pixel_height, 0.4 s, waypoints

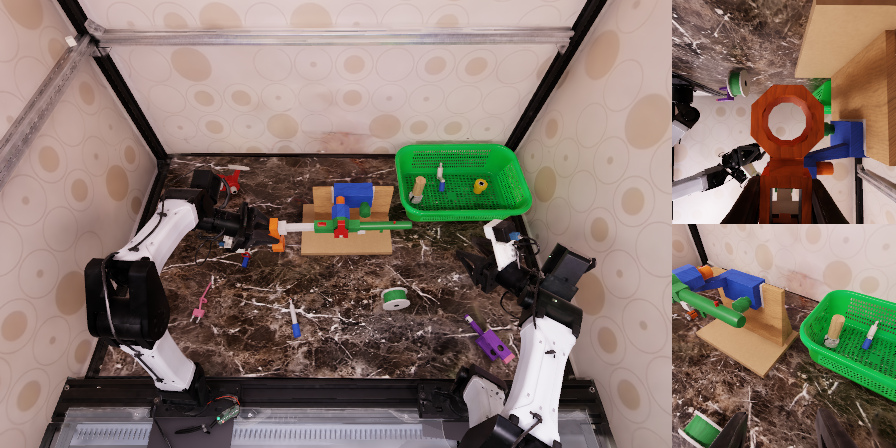R 291 678 361, -53 36 77, 83 2 56, 43. L -151 736 433, 87 49 4, -3 -2 100, 30. Camera 912, 0 85 53, 100 0 0

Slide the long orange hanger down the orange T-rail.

R470249235500500500501 L272238163498500502470
